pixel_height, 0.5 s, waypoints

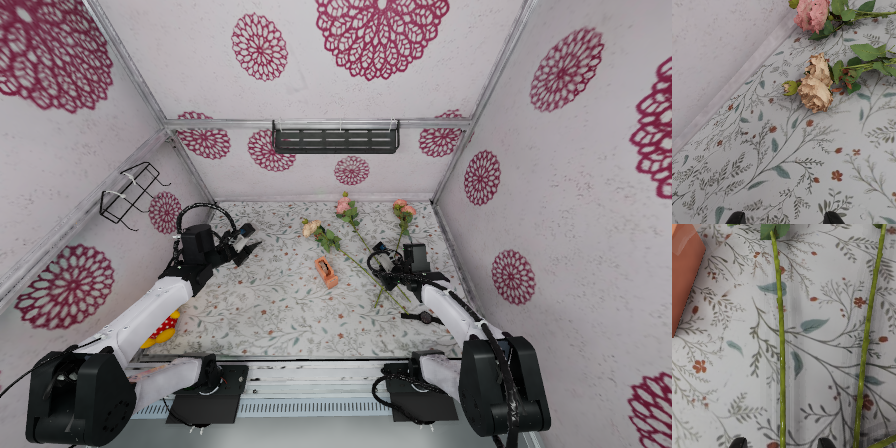R 150 695 367, -46 72 52, 75 0 66, 36. L -275 589 428, 48 44 76, 64 41 -64, 41. Camera 797, 0 77 64, 100 0 0

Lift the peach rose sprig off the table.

R377269109501497502499 L255237218502503499499
